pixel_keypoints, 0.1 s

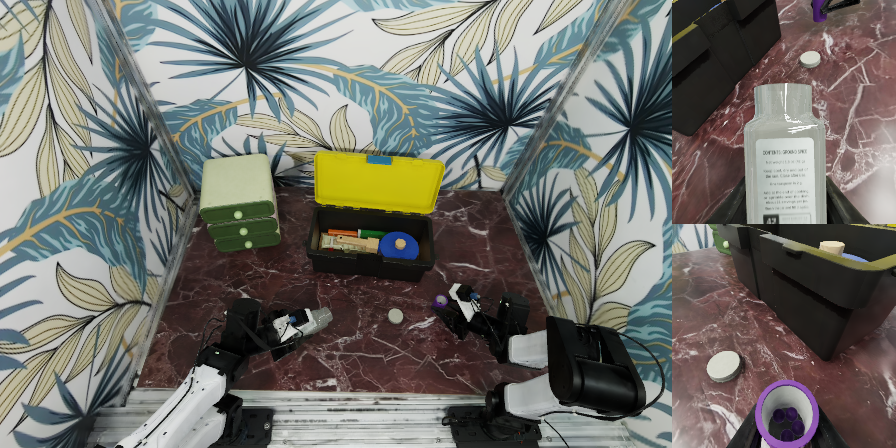R 284 221 900, -71 -26 65, 65 -60 47, 32. L -81 257 822, 72 -1 69, 40 82 -41, 45. Camera 904, 1 -61 -79

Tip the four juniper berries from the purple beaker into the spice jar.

R648651499602625507605617491 L426672500470660511466649489
